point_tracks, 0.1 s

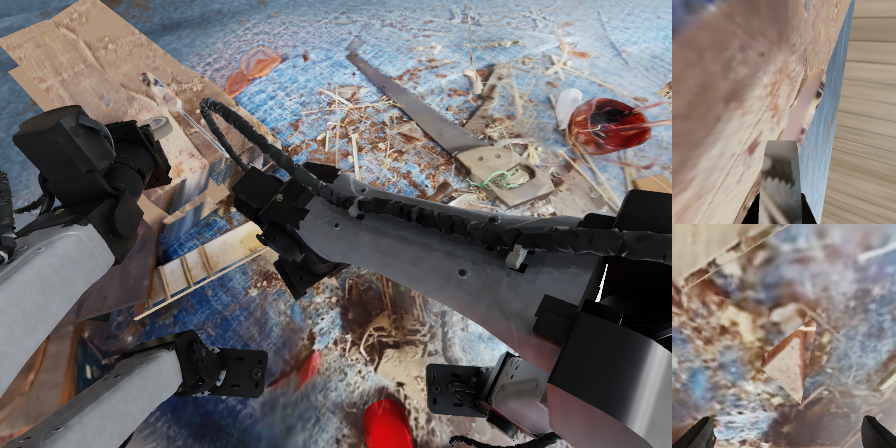R -22 77 511, 3 38 92, 83 -53 19, 81. L -311 -148 501, -19 -65 74, -15 -72 -67, 17. Camera 567, -4 -37 -93
0: (316.6, 247.4, 0.400)
1: (297.3, 286.3, 0.501)
2: (347.5, 253.1, 0.521)
10: (124.9, 172.4, 0.412)
11: (141.7, 124.2, 0.488)
12: (154.3, 144.8, 0.513)

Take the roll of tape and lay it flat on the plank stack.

0: (316.4, 247.2, 0.402)
1: (297.9, 285.6, 0.504)
2: (348.4, 252.0, 0.522)
10: (129.3, 174.5, 0.422)
11: (144.1, 131.6, 0.503)
12: (151.0, 142.4, 0.517)
